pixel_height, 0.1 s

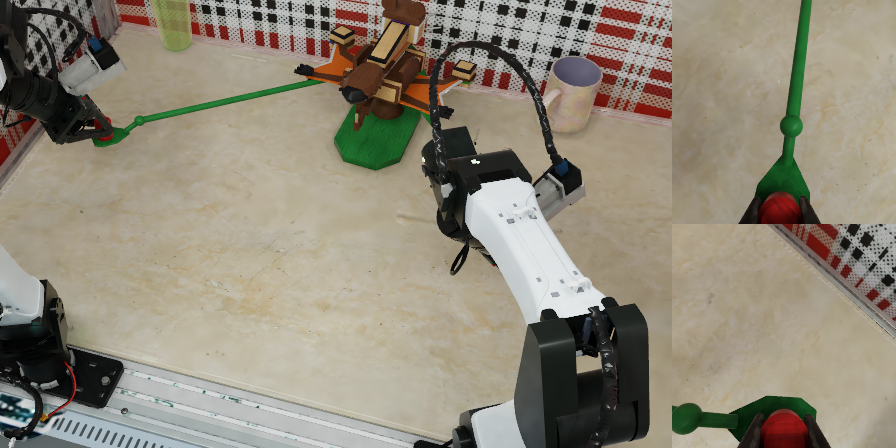R 260 764 588, 65 72 27, 48 -11 -87, 24. L -340 763 821, 50 79 37, 57 2 -82, 24. Camera 952, 0 77 64, 100 0 0

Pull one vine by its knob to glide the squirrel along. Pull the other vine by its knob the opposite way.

R535258178502500501496 L103131179501501497497
